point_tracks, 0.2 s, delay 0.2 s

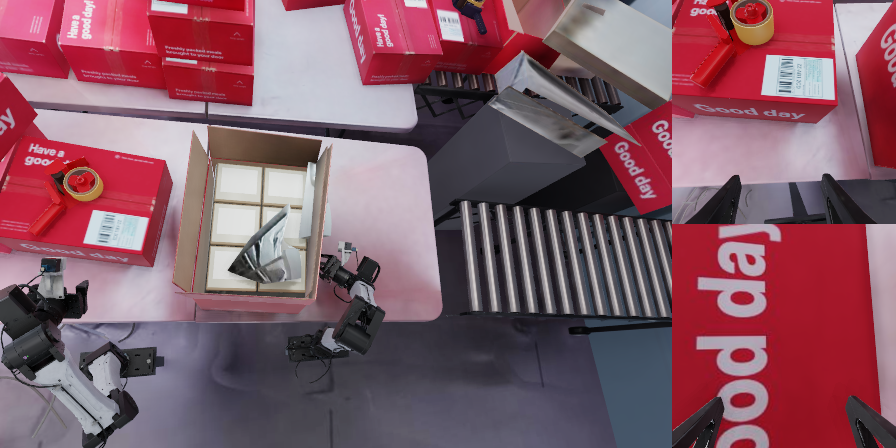R -76 122 1360, -86 -49 13, -5 34 94, 94. L -636 145 964, -18 -41 89, 97 8 23, 61. Camera 1415, 24 -31 -92
0: (344.3, 278.1, 1.345)
1: (313.6, 255.6, 1.307)
2: (313.7, 264.3, 1.414)
10: (47.7, 315.1, 0.857)
11: (89.6, 285.2, 0.974)
12: (51.5, 283.7, 0.955)

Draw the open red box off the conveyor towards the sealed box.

0: (345.3, 261.2, 1.373)
1: (314.2, 241.0, 1.330)
2: (310.1, 258.2, 1.422)
10: (47.7, 315.1, 0.857)
11: (89.6, 285.2, 0.974)
12: (51.5, 283.8, 0.955)
